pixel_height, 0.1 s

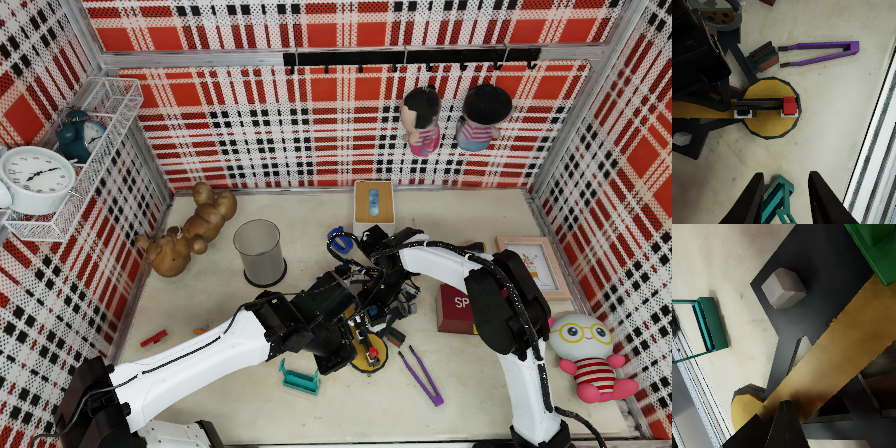R 43 839 403, -46 82 -34, 49 56 67, 0. L 12 739 300, 42 89 16, 35 1 -94, 30. Camera 898, -1 77 64, 100 1 0

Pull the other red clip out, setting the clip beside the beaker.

R362325045502499495500 L363349143503499490501
